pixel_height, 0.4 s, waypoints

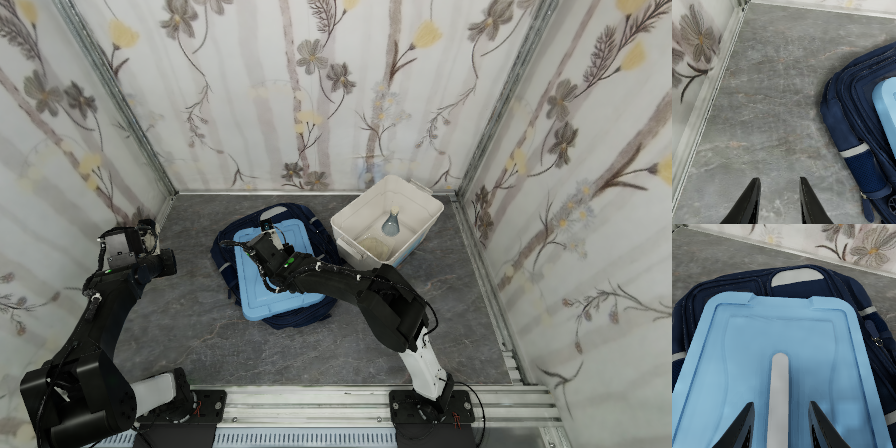R -173 744 501, -25 62 74, 94 -2 34, 40. L -465 718 461, -13 72 68, 98 -1 19, 30. Camera 880, 1 77 63, 100 -1 0

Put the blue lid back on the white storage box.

R276264075504504503499 L166259162500500500499
